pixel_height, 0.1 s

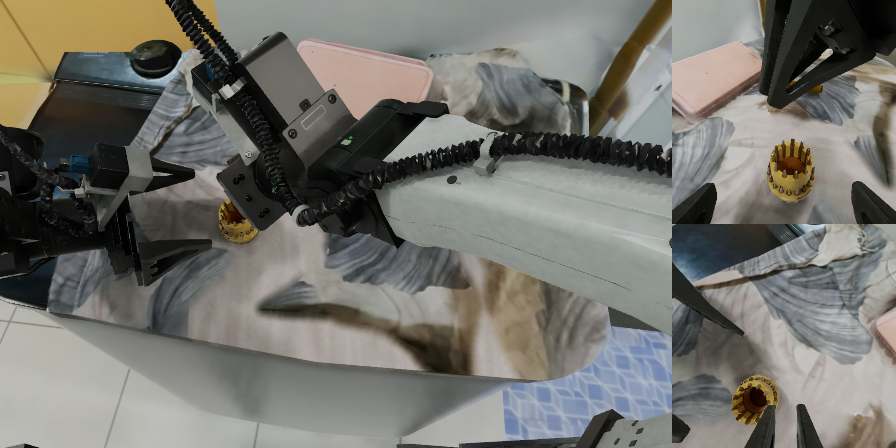R -80 445 262, -45 78 44, 71 1 70, 15. L -150 477 232, 91 27 30, 31 -1 -95, 89. Camera 546, 2 91 41, 100 -2 0

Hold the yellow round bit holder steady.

R246179096500500500499 L209217051497504497499
